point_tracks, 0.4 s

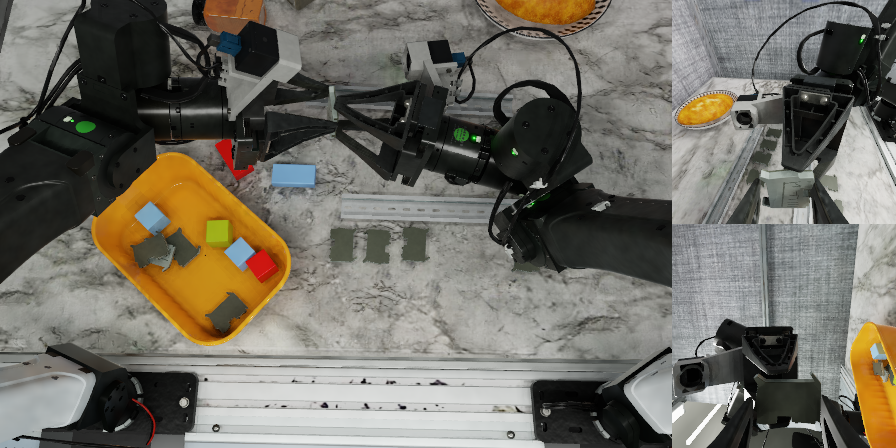R 9 -107 554, -96 -27 2, -7 31 95, 46. L -14 -114 545, 97 -5 25, 13 95 -28, 35. Camera 712, -5 -30 -95
0: (461.0, 150.1, 0.552)
1: (348.4, 100.3, 0.523)
2: (342.8, 133.1, 0.585)
10: (196.6, 109.0, 0.515)
11: (325.1, 134.3, 0.538)
12: (318.5, 84.5, 0.553)

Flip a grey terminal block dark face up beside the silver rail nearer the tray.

0: (458.8, 149.0, 0.552)
1: (345.8, 101.9, 0.527)
2: (341.1, 129.8, 0.581)
10: (196.6, 108.5, 0.515)
11: (324.2, 129.3, 0.540)
12: (319.3, 90.3, 0.552)
